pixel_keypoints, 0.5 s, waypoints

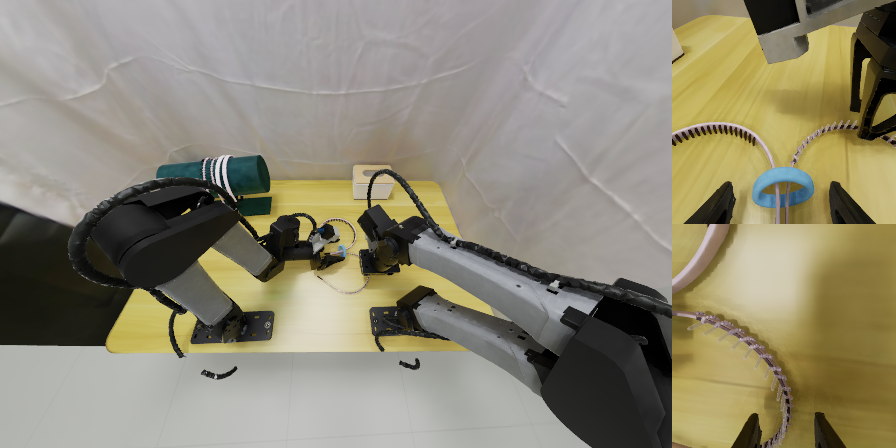R 102 136 563, -14 47 87, 99 1 15, 36. L 7 79 589, 90 4 44, 23 81 -54, 63. Camera 569, 1 -55 -83

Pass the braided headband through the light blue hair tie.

R570531298537557337560555342 L451513324495546368488504389
